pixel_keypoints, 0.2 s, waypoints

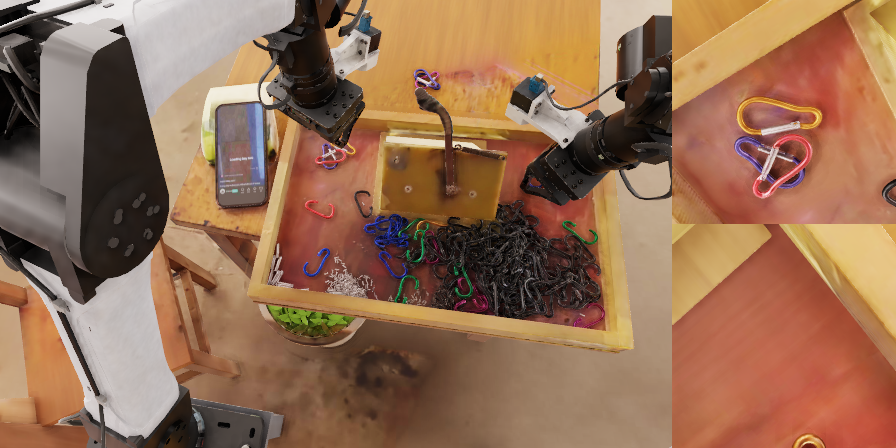R 287 -71 599, -15 15 98, 74 -64 21, 61. L -13 -126 587, 14 35 92, 77 55 -33, 53. Camera 558, -8 -40 -91

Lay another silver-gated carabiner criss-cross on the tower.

R772380500686451499725396501 L471277504507383506468348502
